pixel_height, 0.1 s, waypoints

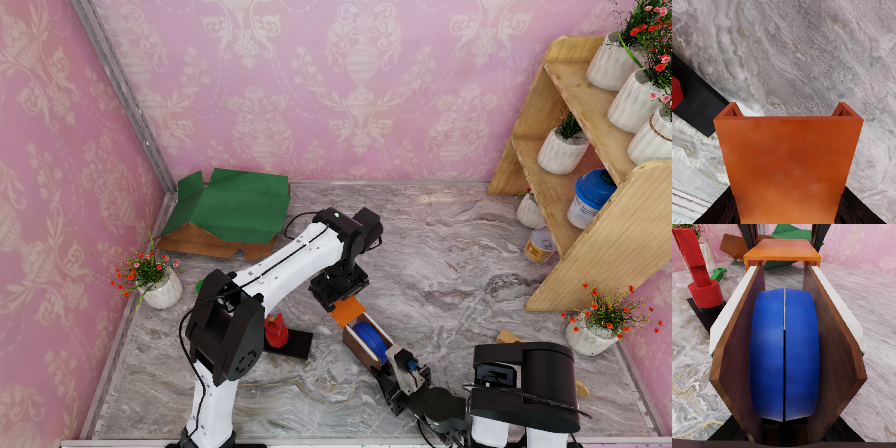R 97 846 295, -60 28 75, 78 0 63, 44. L 4 776 408, -1 100 -1, 79 1 62, 62. Camera 891, 0 78 62, 100 0 0

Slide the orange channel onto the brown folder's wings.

R383365043499500499495 L341303113500500500490
